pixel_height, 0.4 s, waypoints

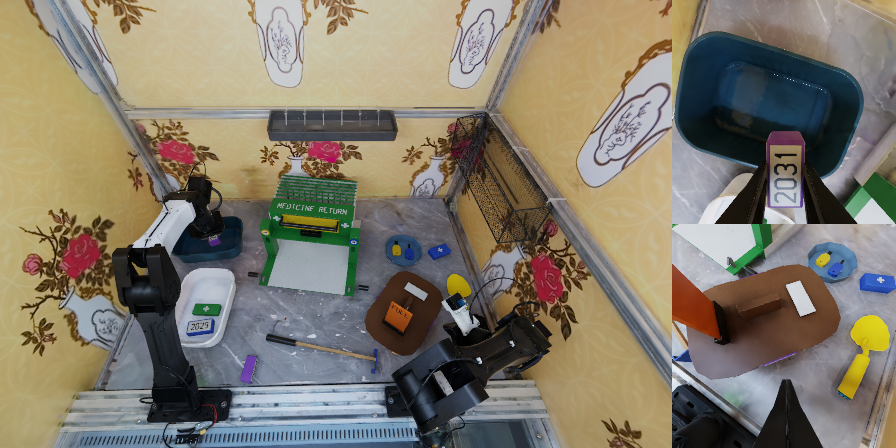R 305 774 285, -35 75 56, 84 -1 54, 0. L -413 777 605, -13 95 29, 91 0 41, 32. Camera 895, 1 77 64, 100 -1 0

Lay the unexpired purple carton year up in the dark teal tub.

R448329121500500500500 L218228104501534500497
